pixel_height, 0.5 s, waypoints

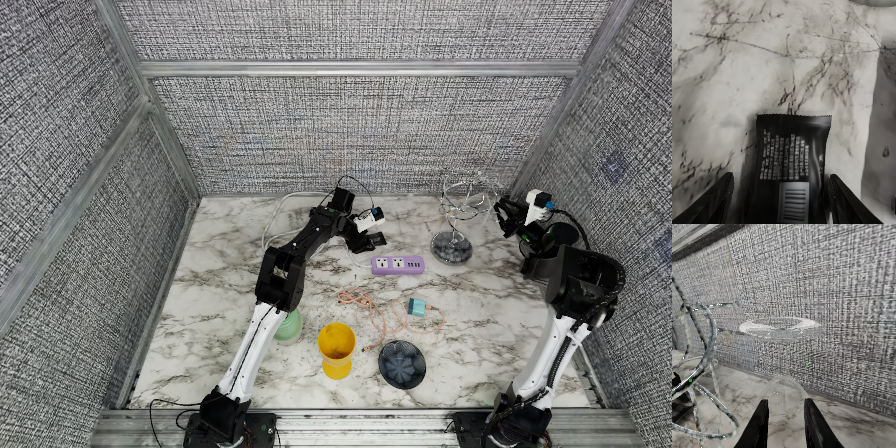R 469 704 656, -52 -13 85, 84 12 53, 26. L 100 879 662, 64 74 20, 29 1 -96, 68. Camera 893, 0 77 64, 100 0 0

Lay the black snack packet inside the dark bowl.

R501204189500501500499 L369240012499499501490
